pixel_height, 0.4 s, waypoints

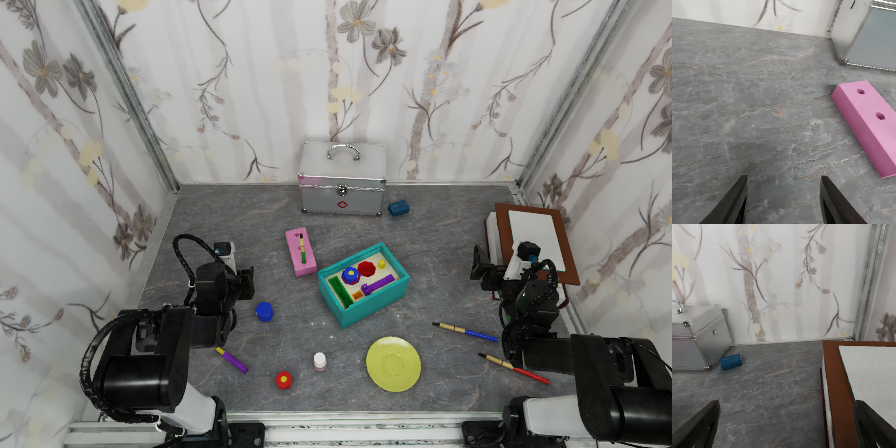R 378 709 490, 0 5 100, 100 8 0, 97. L -243 807 499, 7 48 87, 99 -12 -1, 51. Camera 881, 0 78 63, 100 0 0

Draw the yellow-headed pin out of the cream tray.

L281285126451521479491
